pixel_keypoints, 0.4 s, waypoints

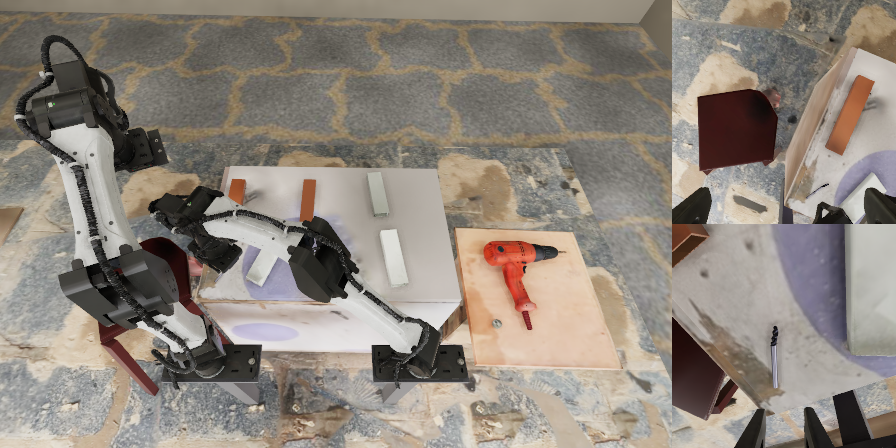R -272 97 868, -10 51 86, 84 50 -20, 24. L -398 -115 724, -19 13 97, 92 -32 23, 94. Camera 1007, 2 -55 -84

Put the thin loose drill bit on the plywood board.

R376533540381560535393572535 L276383500
